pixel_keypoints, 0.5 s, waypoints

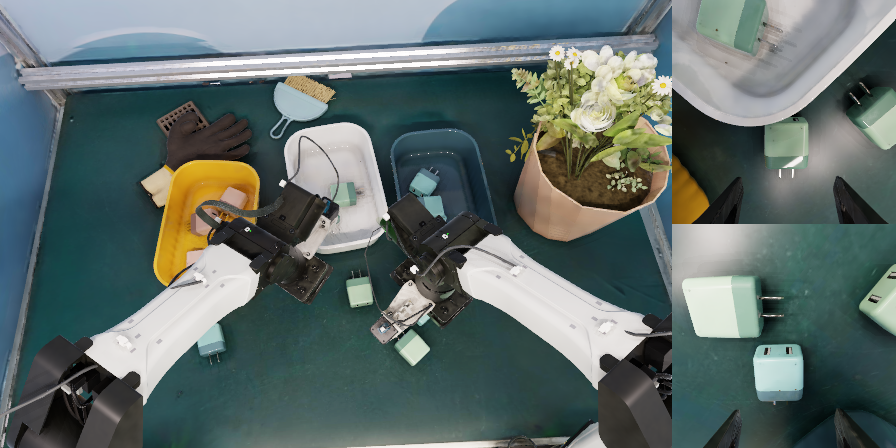R 144 117 791, 1 38 93, -67 -69 29, 62. L -55 76 804, 18 18 97, 82 52 -24, 62. Camera 847, -2 -38 -92

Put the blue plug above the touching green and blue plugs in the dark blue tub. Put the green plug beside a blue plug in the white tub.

R602585511609644507570587510 L449562526489594522448552522
